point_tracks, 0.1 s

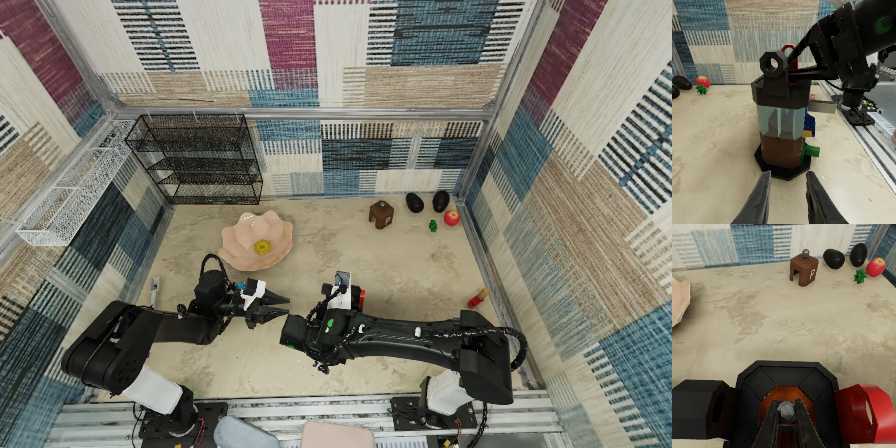R 21 185 776, 18 -33 92, 98 13 -15, 12. L -133 213 808, 100 3 5, 1 77 -63, 25. Camera 893, -1 -64 -77
0: (335.6, 329.7, 0.665)
1: (338.2, 297.4, 0.778)
2: (351.0, 299.6, 0.773)
10: (237.4, 305.3, 0.802)
11: (283.6, 314.4, 0.794)
12: (285.3, 298.1, 0.822)

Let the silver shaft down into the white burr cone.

0: (335.2, 330.1, 0.665)
1: (340.3, 298.6, 0.778)
2: (348.4, 300.0, 0.775)
10: (237.4, 305.4, 0.802)
11: (283.6, 314.5, 0.794)
12: (285.2, 298.1, 0.822)
